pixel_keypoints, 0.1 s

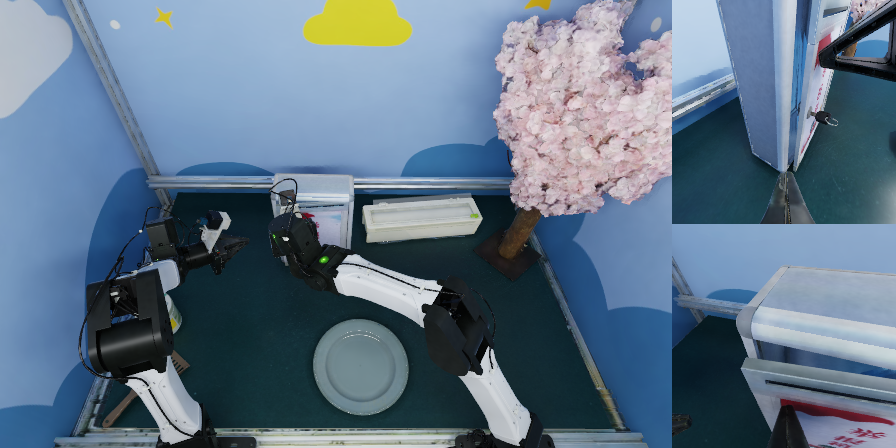R -114 -3 886, -28 -45 85, 96 -20 21, 0. L -227 43 917, 81 -26 53, 55 64 -54, 0. Camera 895, 1 -64 -76

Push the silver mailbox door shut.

R461529519448495518456493518 L359545492410528490406519490
